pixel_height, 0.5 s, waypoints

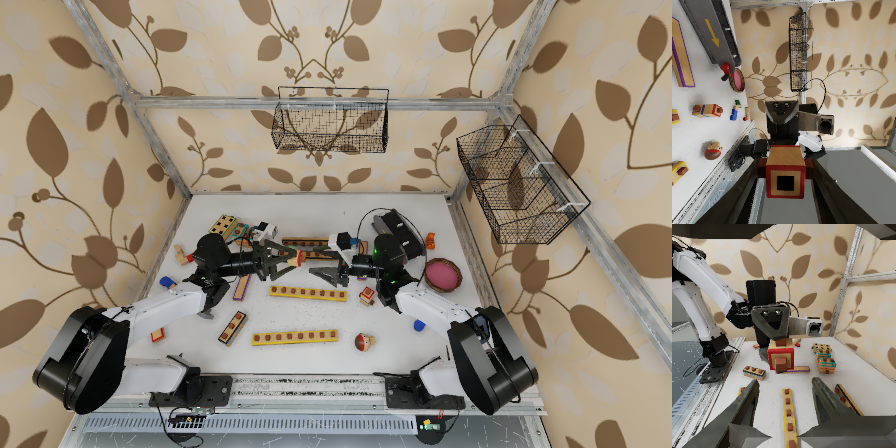R -53 607 370, -99 3 14, 14 -1 99, 57. L -111 600 371, 99 0 12, 1 -100 -6, 53. Camera 867, 0 78 63, 100 0 0

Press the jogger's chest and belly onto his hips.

R315259268504499503501 L293258268500500500476
